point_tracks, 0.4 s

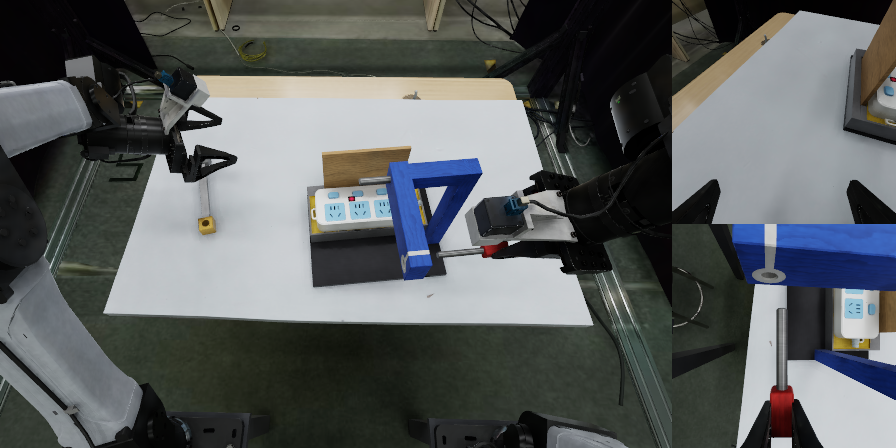R 196 27 411, -44 36 82, -10 -93 36, 15. L -198 -147 600, 80 -9 59, 41 81 -42, 94. Camera 574, -1 -46 -89
0: (611.1, 206.0, 0.312)
1: (505.0, 261.2, 0.405)
2: (497.0, 232.8, 0.417)
10: (143.8, 135.4, 0.529)
11: (230.9, 163.9, 0.576)
12: (213.4, 117.3, 0.624)

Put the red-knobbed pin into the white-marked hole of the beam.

0: (615.1, 207.3, 0.305)
1: (502.7, 256.6, 0.399)
2: (498.1, 239.8, 0.406)
10: (143.8, 135.3, 0.529)
11: (231.0, 163.9, 0.576)
12: (213.4, 117.1, 0.624)
